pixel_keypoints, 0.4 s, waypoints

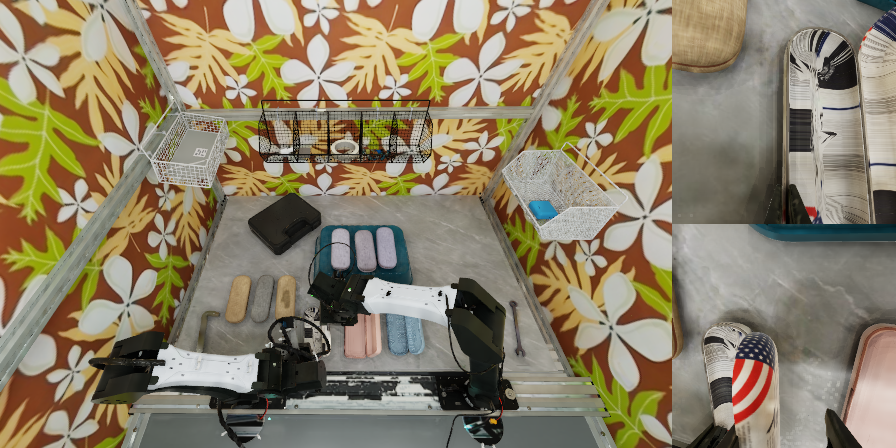R -12 277 813, -24 50 84, 97 11 21, 49. L -95 357 798, 17 0 99, 95 -25 -16, 4. Camera 864, -1 -64 -77

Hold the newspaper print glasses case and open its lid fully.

R510624503488638503510640502 L454715499470682500466683498
